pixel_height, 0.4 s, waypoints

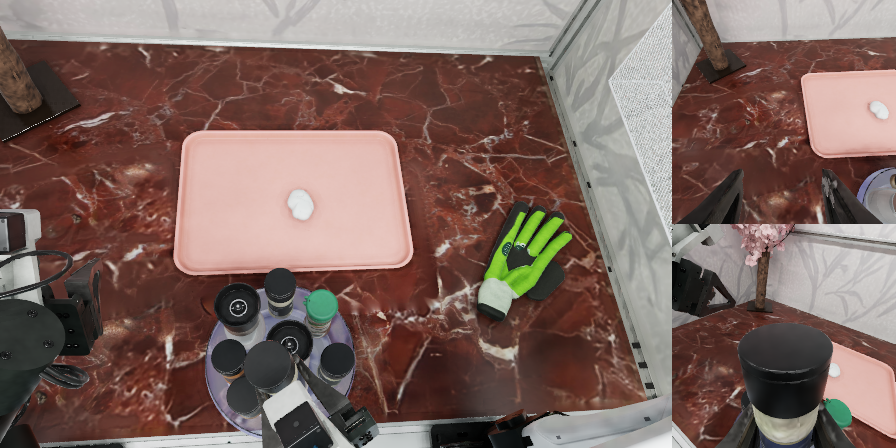R -5 478 67, -52 19 83, 82 -14 55, 37. L -237 492 175, -2 51 86, 100 0 3, 56. Camera 711, 9 89 44, 100 -10 0

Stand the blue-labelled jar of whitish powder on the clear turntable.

R303420218500494525463 L064270219500500500499
